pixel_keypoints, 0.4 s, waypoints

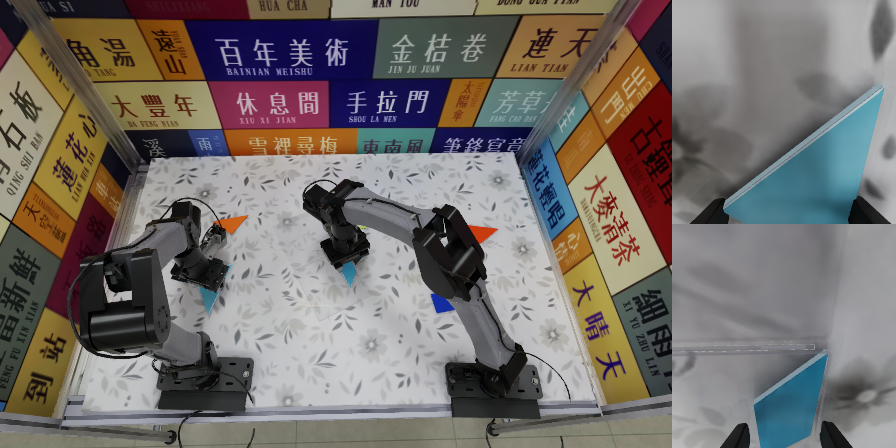R 27 99 965, 6 60 80, 90 -38 22, 44. L -315 142 950, 0 51 86, 96 26 -15, 68. Camera 906, 1 -51 -86

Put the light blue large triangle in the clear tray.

R510510478499562479525544481 L356550487387590489357576488
